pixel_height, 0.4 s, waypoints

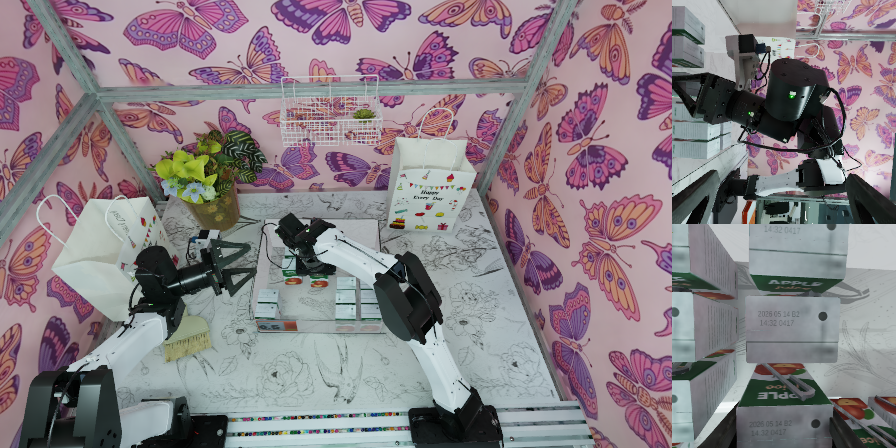R -53 836 513, 4 94 34, 100 -5 1, 50. L -201 664 427, 91 5 41, 5 -100 1, 92. Camera 919, -1 78 62, 100 1 0

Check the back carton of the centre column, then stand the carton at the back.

R320265080505501500489 L249265238481499496501
